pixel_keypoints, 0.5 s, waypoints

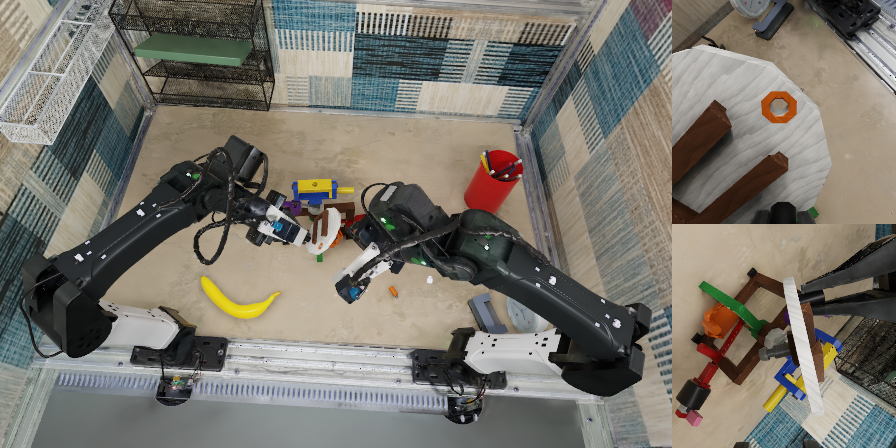R 38 19 717, -52 -6 85, -63 -64 -44, 22. L -66 23 790, 77 44 47, -48 88 -4, 12. Camera 946, 2 -49 -87

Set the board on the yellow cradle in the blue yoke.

R556523478518530479501516480 L412475500464525500469511500
